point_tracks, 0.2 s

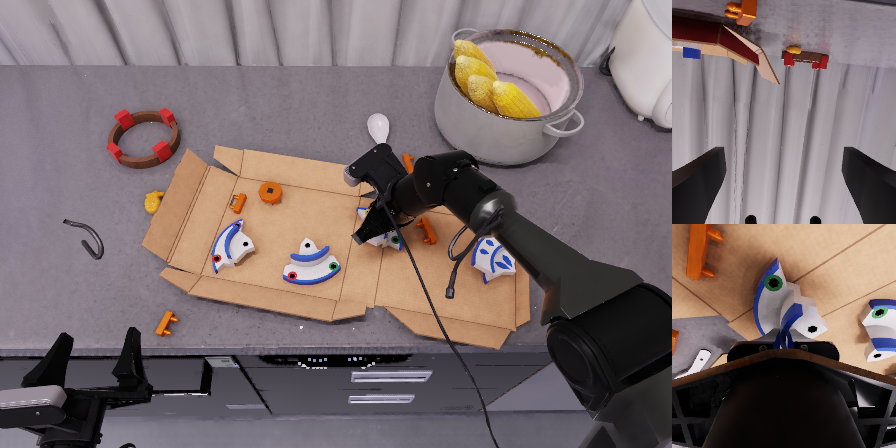R 70 -10 773, -28 22 93, -73 58 -36, 7. L -309 153 604, -4 -79 61, -99 9 6, 86. Camera 711, 0 -52 -85
0: (409.3, 198.5, 0.661)
1: (383.9, 213.3, 0.778)
2: (372.6, 222.7, 0.768)
10: (70.2, 441.0, 0.532)
11: (59.8, 344.7, 0.608)
12: (138.2, 338.5, 0.601)

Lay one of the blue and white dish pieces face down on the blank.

0: (408.4, 200.3, 0.667)
1: (382.0, 216.0, 0.783)
2: (373.6, 222.9, 0.776)
